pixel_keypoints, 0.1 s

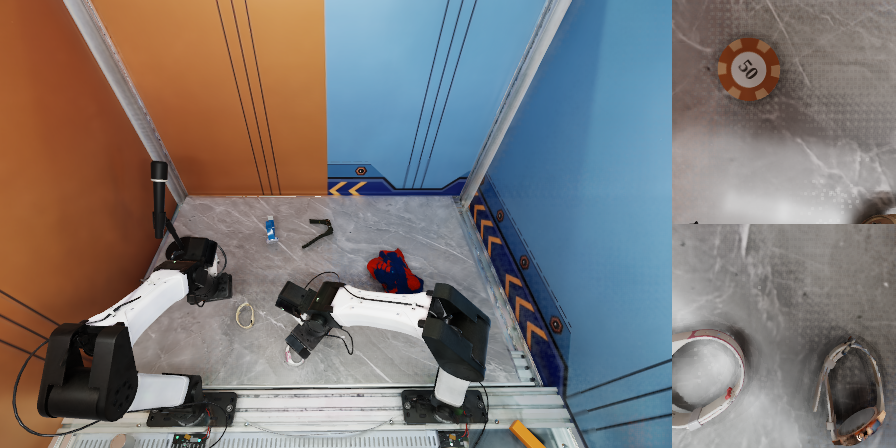R -64 289 781, -19 53 82, 62 -59 52, 98. L -345 199 855, -8 38 92, 98 -14 15, 66. Camera 855, 1 -66 -75

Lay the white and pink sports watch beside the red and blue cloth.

R476659459451695475490647466 L362586517391590516365595521
